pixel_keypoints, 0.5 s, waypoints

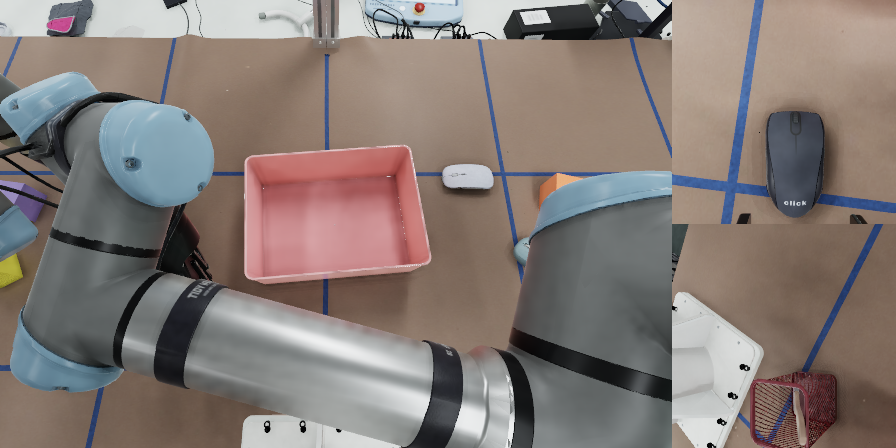R -176 116 505, 25 73 64, -41 -52 75, 33. L -423 -78 674, 10 33 94, 13 93 -34, 69. Camera 684, 1 -34 -94

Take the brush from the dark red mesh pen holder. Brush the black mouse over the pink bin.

R357578586401669574394630574 L256424611315487577319426576
